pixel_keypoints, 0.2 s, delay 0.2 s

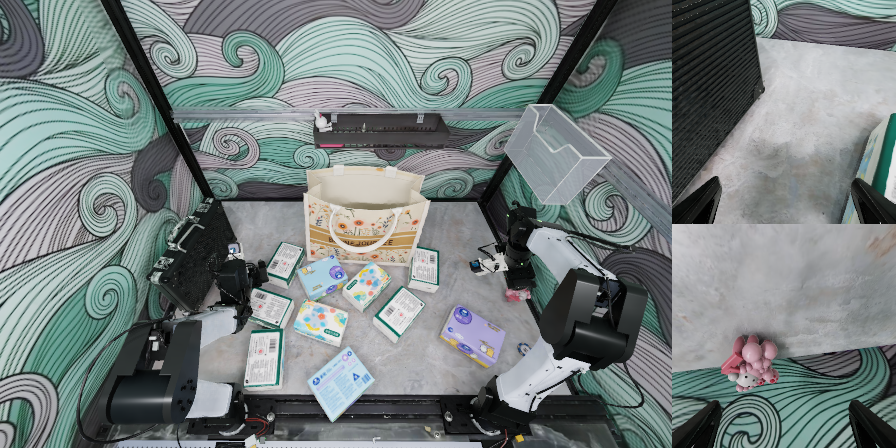R 531 150 798, 37 55 75, 7 -82 57, 94. L -288 131 831, -23 -34 91, 97 -17 18, 94. Camera 802, 0 -65 -76

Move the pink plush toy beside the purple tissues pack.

R681552514684610499669560511
